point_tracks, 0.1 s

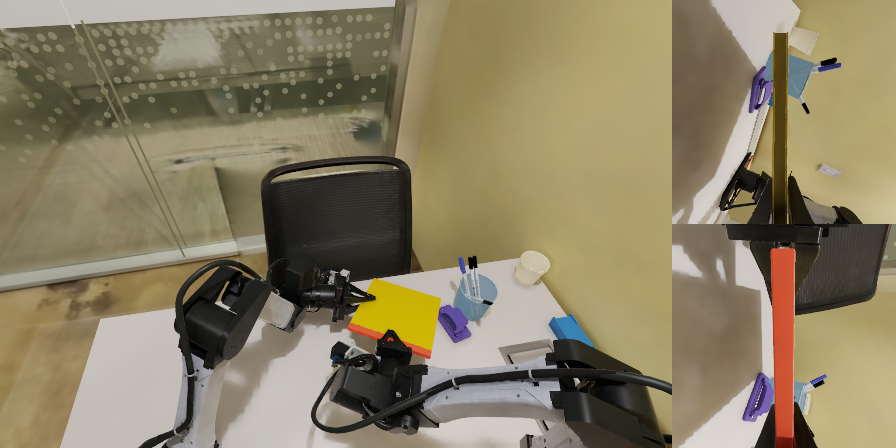R 115 237 734, 15 -40 90, 11 -90 -42, 7. L 81 183 841, 99 9 12, 13 -90 -42, 7. Camera 817, 0 -70 -71
0: (390.3, 383.4, 0.625)
1: (389.4, 341.9, 0.739)
2: (391.8, 331.9, 0.728)
10: (320.1, 296.9, 0.827)
11: (370.6, 295.5, 0.836)
12: (368.6, 304.7, 0.847)

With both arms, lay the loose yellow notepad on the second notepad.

0: (392.5, 391.9, 0.605)
1: (397.0, 344.9, 0.714)
2: (399.6, 338.0, 0.704)
10: (330.8, 293.6, 0.808)
11: (382.6, 297.4, 0.809)
12: (380.7, 304.0, 0.819)
